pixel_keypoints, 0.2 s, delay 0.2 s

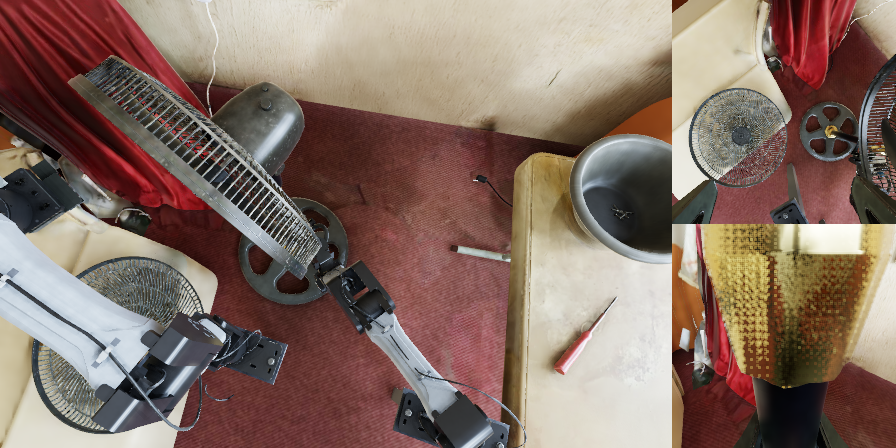R -152 -33 1062, -62 -74 26, 79 -58 22, 32. L -428 -18 524, -33 -6 94, 75 -62 23, 92. Camera 799, 0 -34 -94

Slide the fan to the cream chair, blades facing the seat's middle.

R447532460427479465433474458 L156486500
